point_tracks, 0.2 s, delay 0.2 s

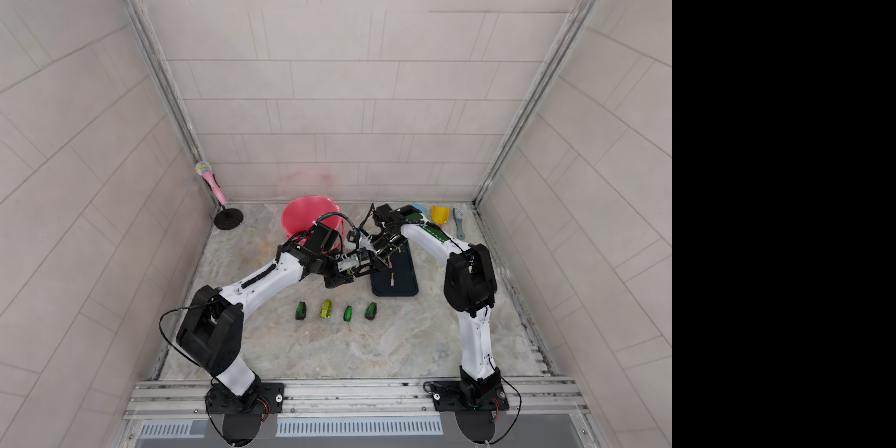R 65 146 855, -71 67 21, 15 44 -89, 26. L 38 153 848, 59 33 74, -20 -83 53, 45. Camera 892, 0 -65 -76
0: (386.0, 245.7, 0.830)
1: (355.2, 266.7, 0.875)
2: (358.6, 275.5, 0.834)
10: (324.2, 265.2, 0.759)
11: (345.9, 264.1, 0.865)
12: (350.7, 283.7, 0.830)

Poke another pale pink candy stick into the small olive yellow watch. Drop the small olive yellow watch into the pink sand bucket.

0: (391.1, 244.6, 0.831)
1: (360.1, 265.3, 0.877)
2: (363.7, 274.2, 0.836)
10: (323.4, 265.7, 0.758)
11: (345.7, 266.7, 0.861)
12: (349.6, 283.0, 0.831)
